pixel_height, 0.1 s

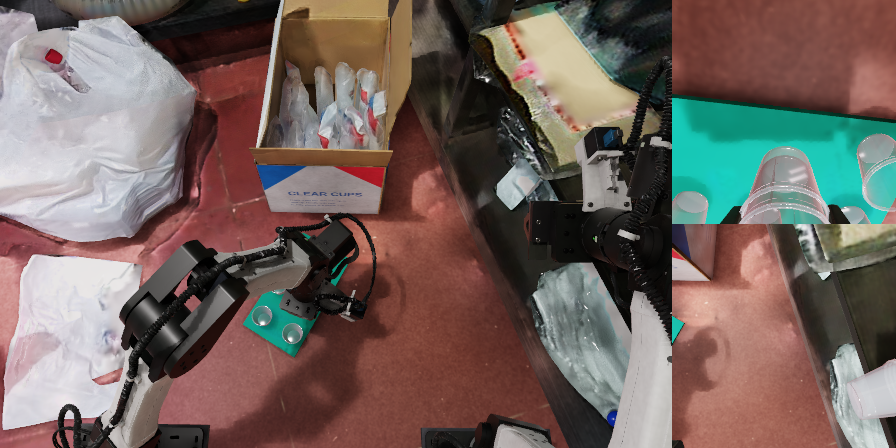R 291 588 251, 1 87 50, 100 -1 0, 94. L -56 976 254, -1 100 -1, -37 -1 -93, 37. Camera 1055, 0 92 39, 100 0 0

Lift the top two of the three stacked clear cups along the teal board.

R568224467 L308299063501502500497
